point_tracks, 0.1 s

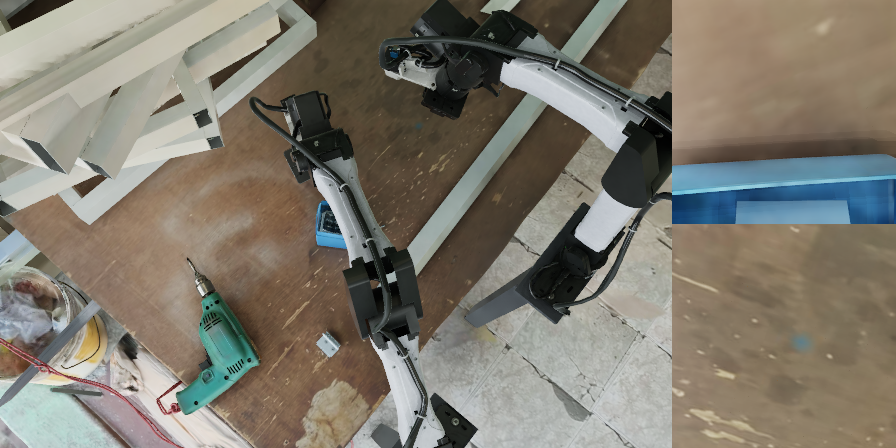R 167 -212 1066, -18 11 98, 37 -91 17, 9. L -46 -125 1184, -12 -7 99, 89 -46 7, 44. Camera 1135, 0 -27 -96
0: (459.4, 76.5, 0.949)
1: (430.6, 107.9, 1.064)
2: (436.3, 93.3, 1.069)
10: (317.7, 156.0, 1.065)
11: (327.1, 150.7, 1.186)
12: (297.1, 165.8, 1.181)

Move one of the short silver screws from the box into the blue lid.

0: (459.5, 76.5, 0.949)
1: (430.6, 107.8, 1.064)
2: (436.2, 93.3, 1.068)
10: (317.8, 151.0, 1.037)
11: (326.1, 142.6, 1.157)
12: (295.5, 158.0, 1.153)
